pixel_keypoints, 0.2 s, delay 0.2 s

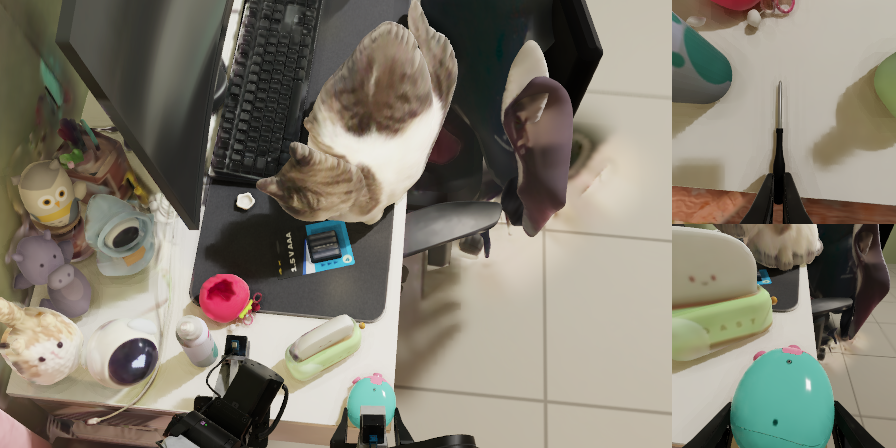R 51 278 1204, 1 -72 70, 100 0 -1, 69. L -143 264 1209, -4 -2 100, 100 8 4, 9. Camera 1219, 0 -44 -90

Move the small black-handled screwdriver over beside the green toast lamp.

R537883500505787500564788500 L399799506421762504405759506
